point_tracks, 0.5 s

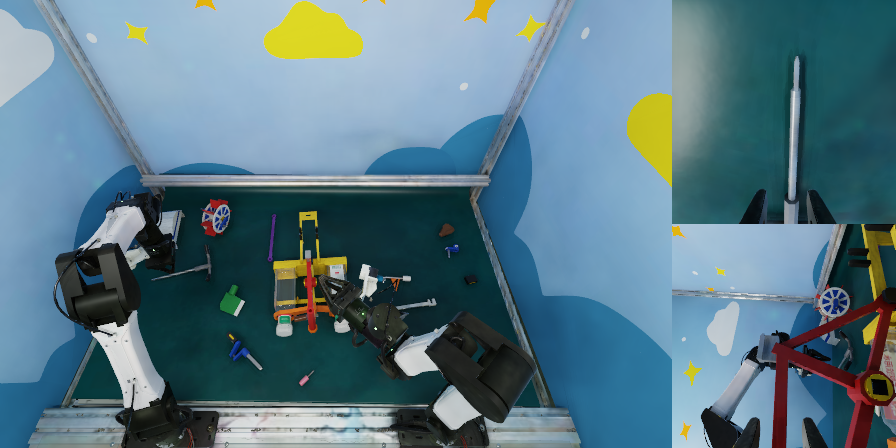R -30 140 773, -73 -58 34, -6 56 83, 25. L -483 124 942, -2 64 77, -30 -74 60, 25. Camera 871, 0 -63 -78
0: (361.7, 316.7, 0.731)
1: (323.7, 278.5, 0.754)
2: (323.2, 286.2, 0.792)
10: (153.3, 242.2, 0.849)
11: (170.5, 260.5, 0.955)
12: (170.4, 273.0, 0.928)

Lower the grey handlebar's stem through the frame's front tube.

0: (361.7, 316.7, 0.731)
1: (323.7, 278.5, 0.754)
2: (323.3, 286.3, 0.792)
10: (153.0, 241.7, 0.856)
11: (171.4, 259.0, 0.963)
12: (171.2, 271.3, 0.938)
